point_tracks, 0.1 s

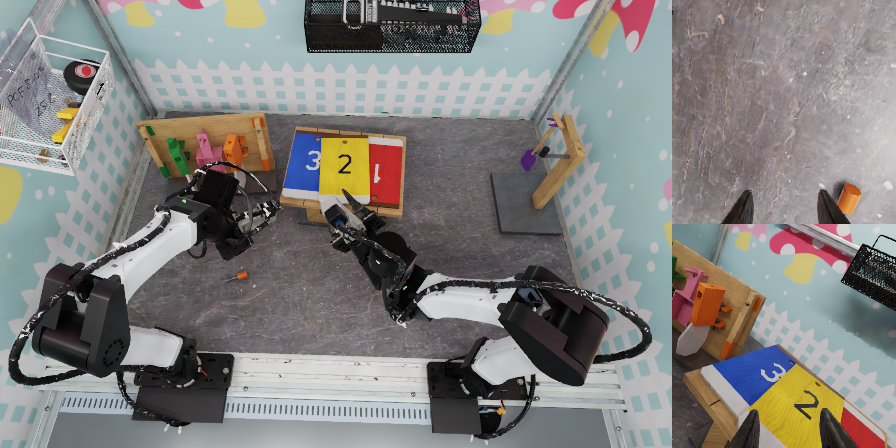R 5 -47 813, -47 -78 42, 78 -59 -22, 37. L -214 35 939, 17 20 97, 51 82 -26, 38. Camera 922, 0 -48 -87
0: (368.9, 249.1, 0.762)
1: (327.5, 209.0, 0.819)
2: (349.9, 191.8, 0.806)
10: (219.4, 229.6, 0.823)
11: (248.2, 250.1, 0.932)
12: (236.8, 229.0, 0.946)

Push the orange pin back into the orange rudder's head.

0: (368.9, 249.1, 0.762)
1: (327.5, 209.1, 0.819)
2: (349.9, 191.8, 0.806)
10: (219.4, 240.0, 0.824)
11: (243.7, 269.0, 0.923)
12: (236.4, 246.3, 0.946)
